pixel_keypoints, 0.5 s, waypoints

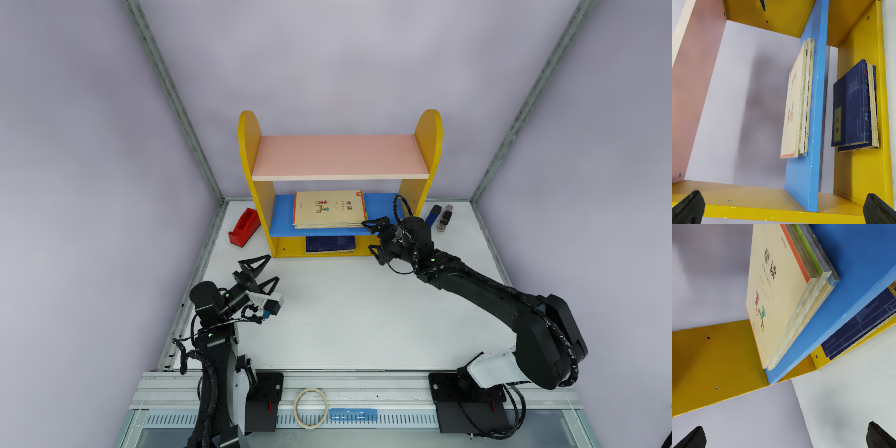R 101 36 826, -63 -26 74, 28 81 52, 91. L -181 127 747, 65 -54 54, 10 76 64, 90. Camera 894, 1 -64 -77

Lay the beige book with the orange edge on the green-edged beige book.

R566541502531502506539548504 L399613500440587504430546496
